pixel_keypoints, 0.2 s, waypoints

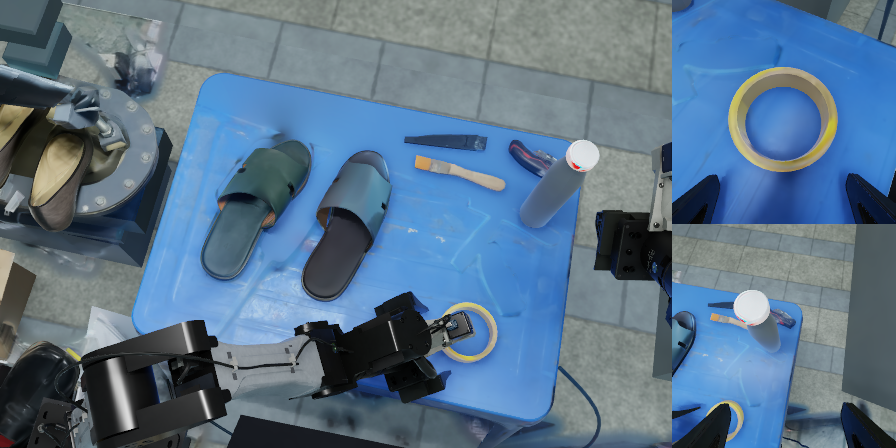R 342 -2 828, 1 -36 93, 100 2 -1, 78. L 138 171 1045, 66 2 75, 30 91 -29, 92. Camera 1075, 0 -30 -95

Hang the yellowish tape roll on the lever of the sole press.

R843562500753496500843498500 L559688509622729509596618508
